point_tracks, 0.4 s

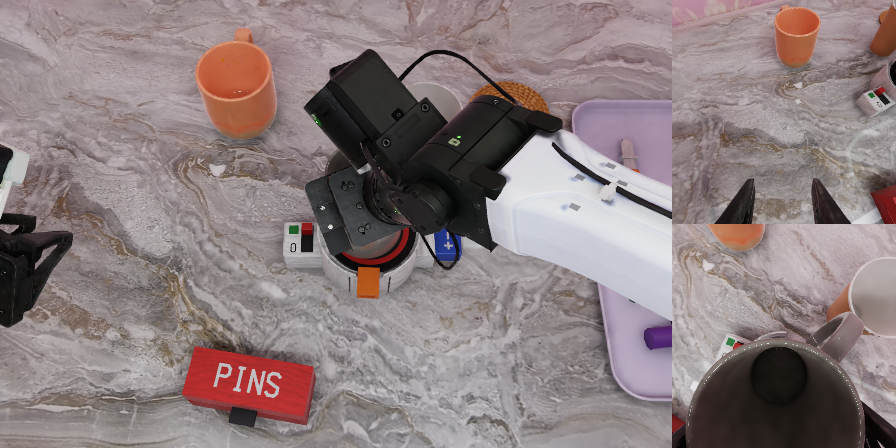R 40 -29 655, -13 -1 99, 92 -38 12, 93. L -273 11 624, 34 -33 88, 90 38 -21, 40. Camera 723, -2 -45 -89
0: (406.1, 188.3, 0.536)
1: (323.5, 216.0, 0.648)
2: (429.7, 172.3, 0.661)
10: (-73.1, 289.2, 0.518)
11: (67.0, 248.3, 0.618)
12: (14.6, 223.5, 0.630)

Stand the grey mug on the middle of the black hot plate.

0: (419.4, 164.2, 0.474)
1: (322.7, 197.9, 0.585)
2: (440.6, 149.9, 0.600)
10: (-72.9, 289.2, 0.518)
11: (67.2, 248.4, 0.618)
12: (14.4, 223.5, 0.630)
